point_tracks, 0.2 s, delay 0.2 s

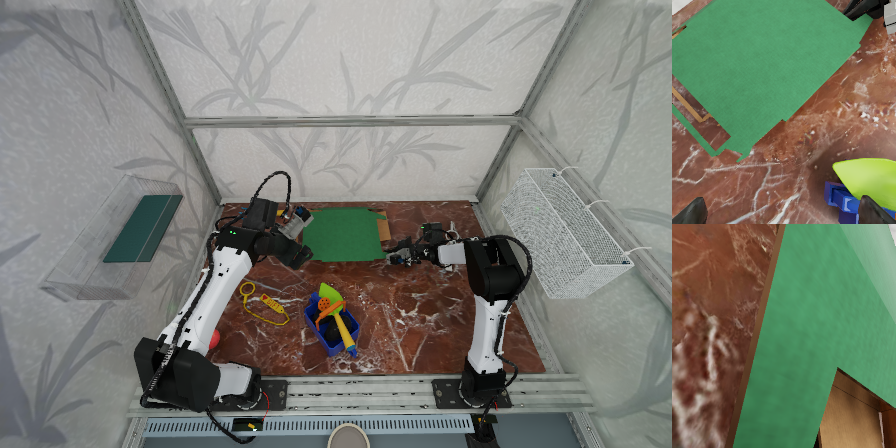R 190 102 1029, -82 5 57, -16 -98 -15, 3. L -103 66 779, 44 13 89, 73 52 -44, 83. Camera 882, -1 -65 -76
0: (418.8, 251.7, 0.960)
1: (387.3, 254.3, 1.030)
2: (386.5, 248.5, 1.027)
10: (271.9, 244.3, 0.673)
11: (312.1, 257.8, 0.756)
12: (287.6, 237.3, 0.802)

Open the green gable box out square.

0: (415.1, 259.2, 0.928)
1: (383.6, 262.1, 1.001)
2: (383.3, 256.6, 1.003)
10: (271.9, 244.3, 0.673)
11: (312.3, 257.9, 0.756)
12: (287.5, 237.2, 0.802)
